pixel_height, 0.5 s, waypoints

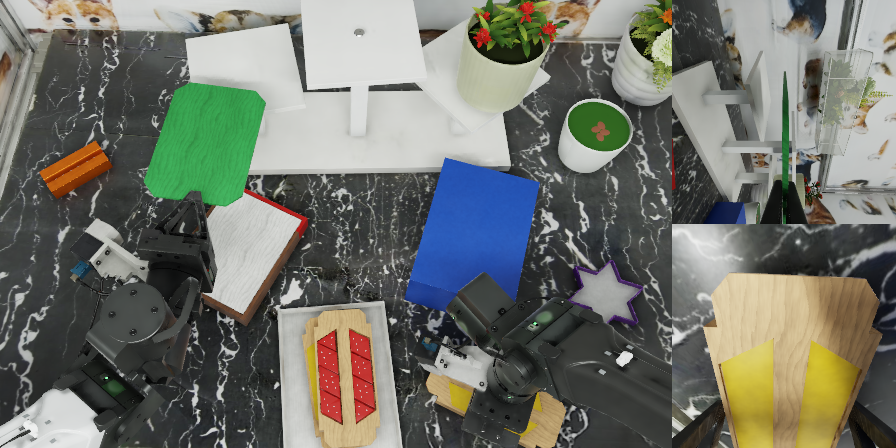R 199 820 155, 2 100 -2, 41 2 91, 89. L -167 625 336, 10 4 99, 4 -100 4, 3. Camera 836, -1 90 44, 100 1 0

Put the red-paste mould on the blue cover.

R466382070502526501501 L194203212500500500497
